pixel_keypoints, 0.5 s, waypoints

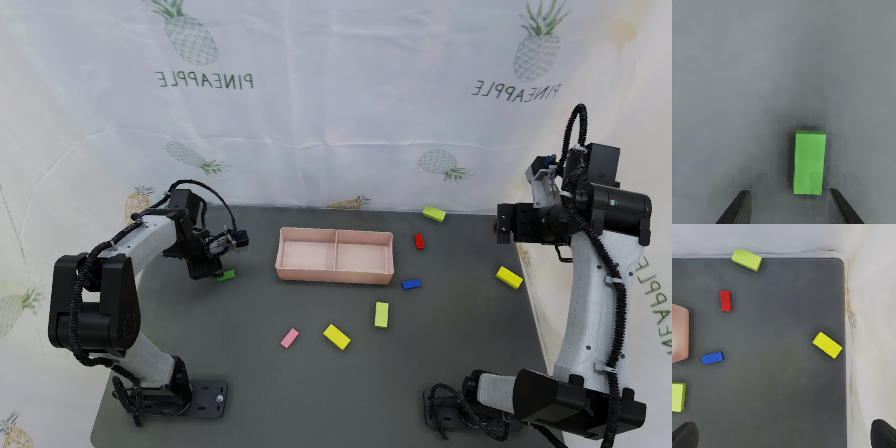R 346 8 736, 0 9 100, 100 4 0, 94. L -289 103 971, 21 43 88, 34 81 -48, 42. Camera 926, 2 -52 -85

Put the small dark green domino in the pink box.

L358538503386582501382554499
